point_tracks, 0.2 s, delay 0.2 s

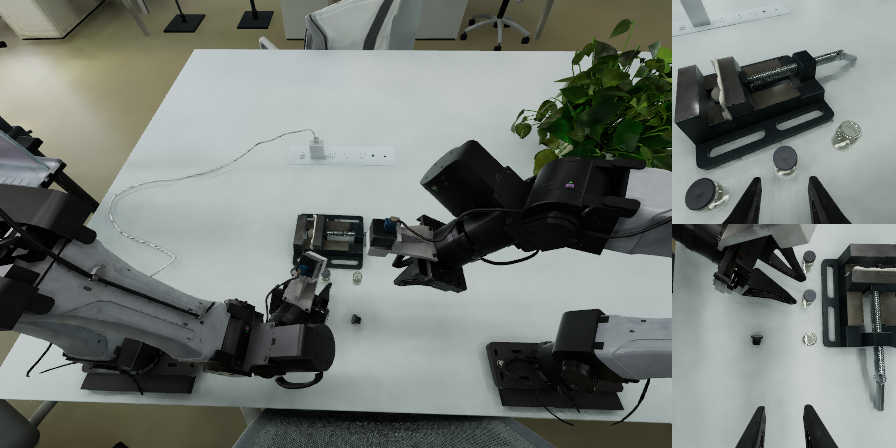R 104 78 461, -51 47 72, 4 -83 56, 29. L -33 118 557, 38 -38 84, 90 37 -23, 36. Camera 563, -1 -56 -83
0: (462.6, 240.7, 0.374)
1: (402.2, 286.7, 0.448)
2: (399.6, 258.9, 0.475)
10: (286.5, 327.1, 0.456)
11: (331.8, 290.8, 0.551)
12: (306.5, 278.7, 0.564)

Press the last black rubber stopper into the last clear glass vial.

0: (462.7, 240.6, 0.374)
1: (402.2, 286.8, 0.447)
2: (399.7, 258.7, 0.475)
10: (277.5, 304.4, 0.423)
11: (334.2, 274.3, 0.509)
12: (308.7, 258.4, 0.527)
